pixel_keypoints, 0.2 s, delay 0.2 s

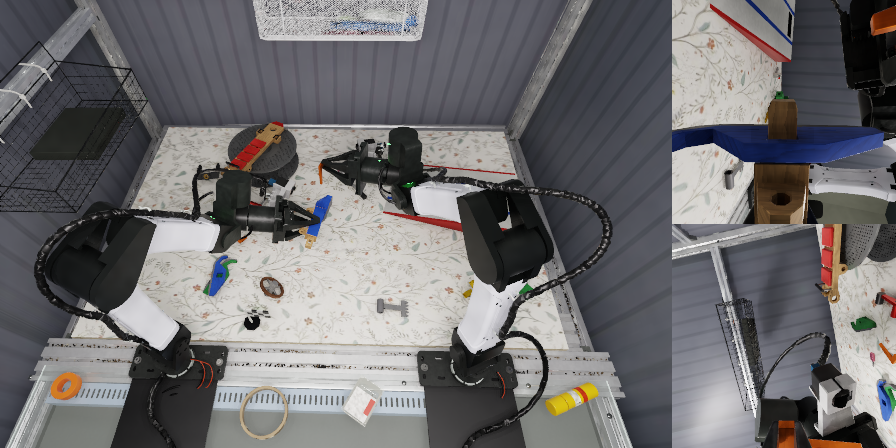R -21 -135 825, -95 -17 27, 6 74 67, 9. L -50 -2 819, 98 7 20, 21 -54 -82, 22. Camera 818, -1 -56 -83

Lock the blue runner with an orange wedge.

R551419445494400420494410418 L423486462479480459479488439
